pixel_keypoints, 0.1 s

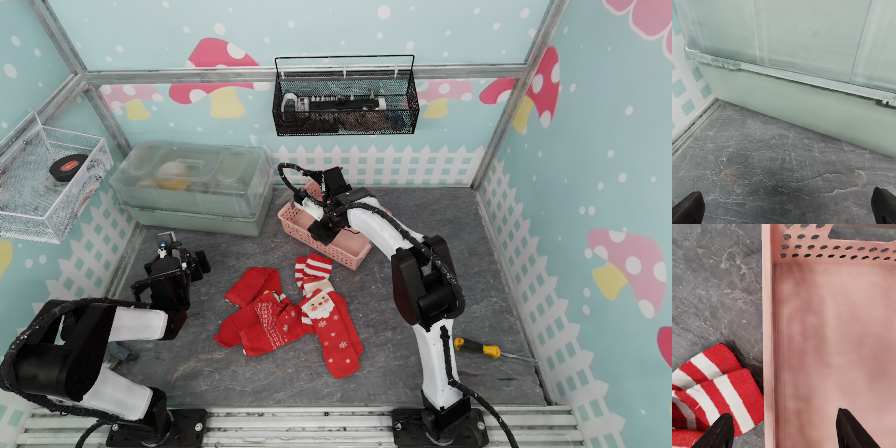R -40 14 950, -35 25 90, 56 -72 41, 58. L -415 80 911, -32 -52 79, 94 -24 22, 94. Camera 881, 0 -62 -78

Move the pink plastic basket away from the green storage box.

R501491501478523502493496499
